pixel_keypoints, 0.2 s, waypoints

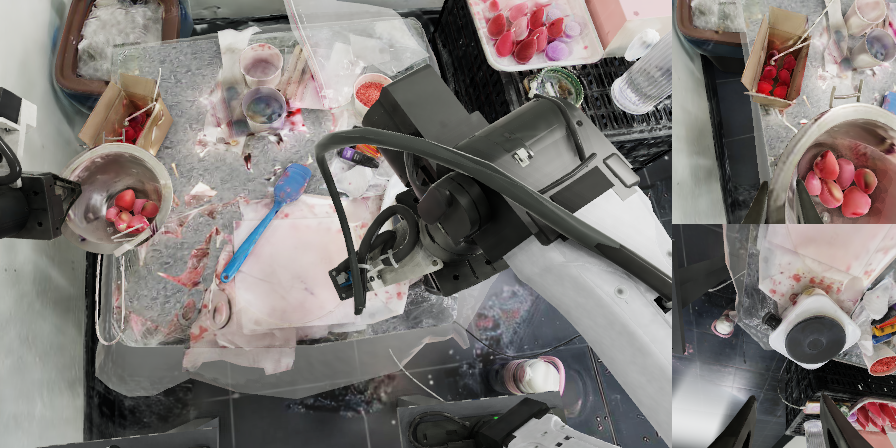R 109 23 501, 7 19 98, -43 -88 20, 44. L -317 -39 552, 15 -26 95, 99 4 -14, 17. Camera 682, 5 -29 -96

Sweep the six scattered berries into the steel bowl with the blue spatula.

R690471491660563489641471495 L201467514292441512276438510
